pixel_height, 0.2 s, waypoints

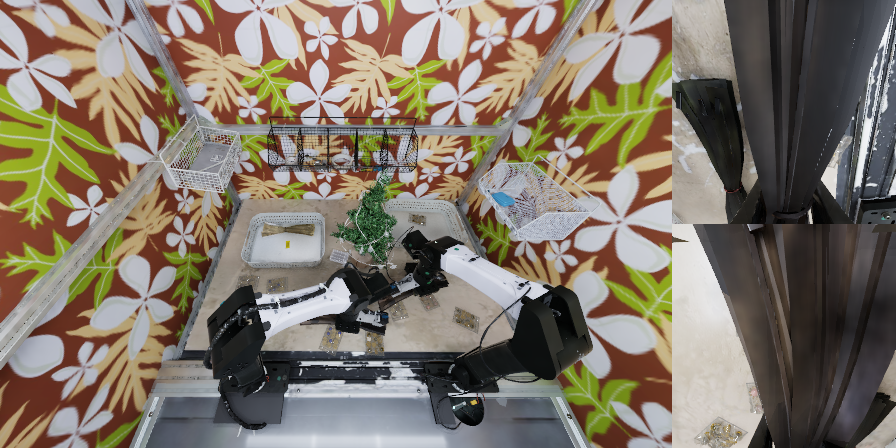R 269 710 287, 1 100 -3, -29 4 96, 26. L 34 708 187, -2 100 -1, -15 -1 -99, 27. Camera 800, 0 78 63, 100 0 0

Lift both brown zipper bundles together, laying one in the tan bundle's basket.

R415289096503500501474 L346320097501500499473
